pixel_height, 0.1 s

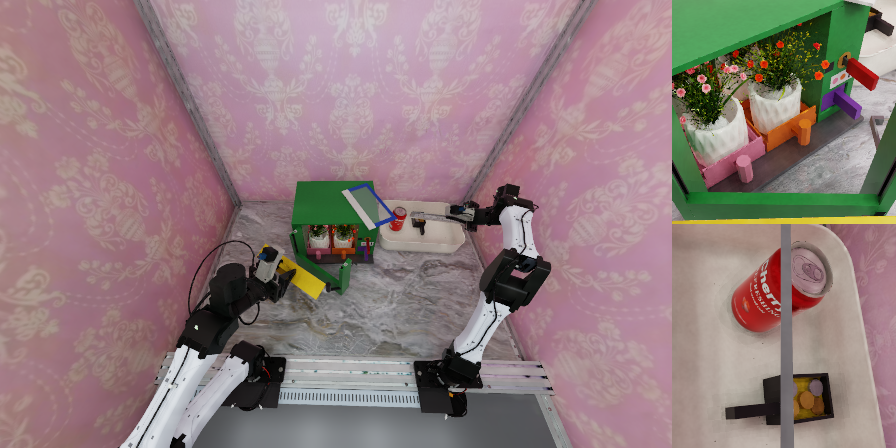R 428 667 571, -59 62 52, 17 -53 83, 4. L -143 599 320, 54 38 75, 81 -1 -58, 50. Camera 889, 0 78 63, 100 0 0

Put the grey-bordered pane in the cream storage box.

R446221213491496514496 L286268291500500500488
